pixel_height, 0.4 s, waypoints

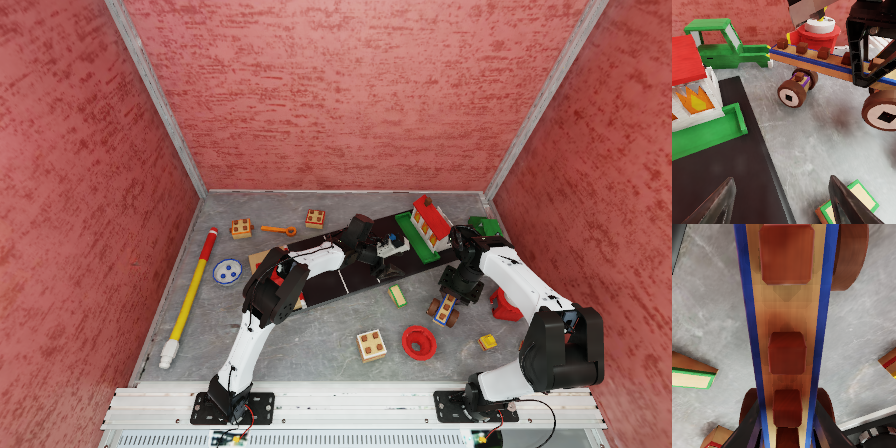R 332 790 374, -2 100 0, 83 2 -56, 31. L 204 791 486, 91 41 -5, -5 0 -100, 66. Camera 886, 1 78 63, 100 -1 0

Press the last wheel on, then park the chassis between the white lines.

R452298094500500498469 L400263095500500500499
